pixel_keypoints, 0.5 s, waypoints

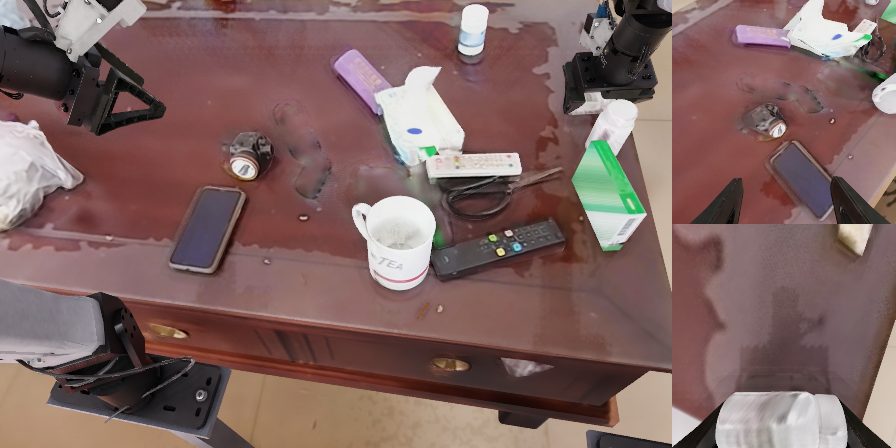R 407 -189 751, 9 37 92, 100 -3 -8, 68. L -223 -149 543, 63 4 77, 58 63 -52, 63. Camera 554, -9 -58 -81

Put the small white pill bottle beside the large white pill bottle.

R791243506721322507789317505 L191261501324337498295283503
